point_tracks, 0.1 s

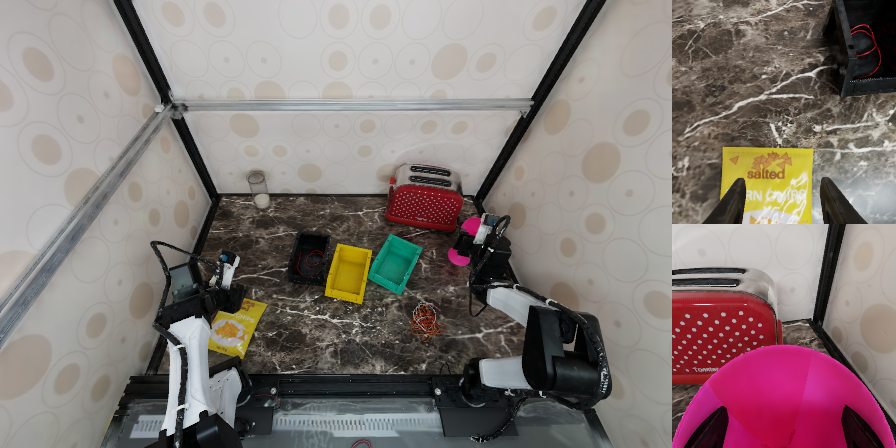R 433 28 873, 24 -56 80, 97 20 -15, 74. L -279 181 781, 16 -1 99, 97 19 -16, 51. Camera 866, 1 -64 -77
0: (480.9, 257.8, 0.778)
1: (458.6, 229.8, 0.880)
2: (490.1, 235.9, 0.866)
10: (210.2, 300.9, 0.662)
11: (248.0, 291.5, 0.775)
12: (224.9, 285.9, 0.786)

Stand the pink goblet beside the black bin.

0: (482.6, 255.8, 0.770)
1: (461.7, 229.0, 0.874)
2: (489.7, 234.5, 0.860)
10: (210.2, 301.0, 0.662)
11: (247.8, 291.5, 0.775)
12: (224.9, 285.9, 0.786)
